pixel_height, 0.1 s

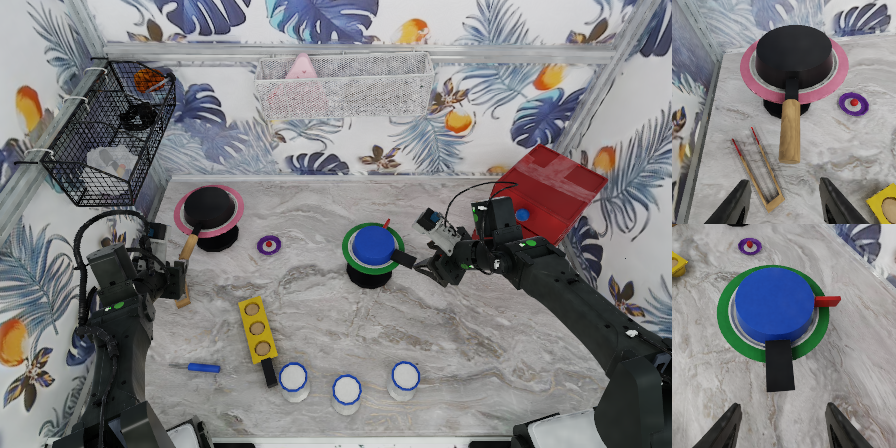R 193 695 469, -56 70 44, 56 -7 83, 62. L -336 703 455, 5 56 83, 99 5 -10, 52. Camera 874, 0 78 62, 100 -1 0

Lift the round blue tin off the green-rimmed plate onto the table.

R421258165496497498499 L173263171500500500501
